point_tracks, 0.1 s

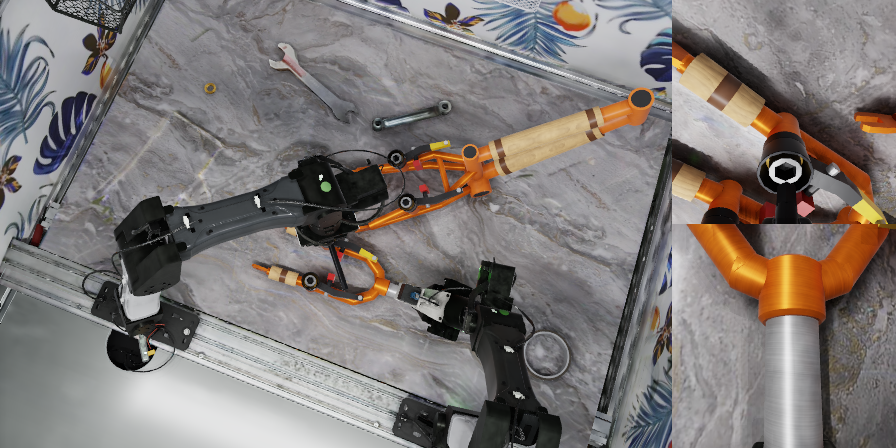R 161 146 1162, -53 -9 84, 34 -93 11, 26. L -17 13 1100, 2 25 97, 96 -28 5, 11. Camera 1181, 0 -25 -97
0: (466.3, 314.8, 1.061)
1: (417.3, 312.4, 1.159)
2: (425.1, 289.5, 1.164)
10: (323.8, 213.8, 0.984)
11: (334.6, 229.0, 1.101)
12: (318.1, 234.0, 1.099)

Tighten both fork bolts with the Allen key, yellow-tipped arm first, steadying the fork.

0: (466.3, 314.8, 1.061)
1: (417.9, 310.7, 1.159)
2: (424.6, 291.1, 1.164)
10: (324.7, 213.6, 0.988)
11: (330.7, 229.6, 1.105)
12: (320.0, 232.6, 1.104)
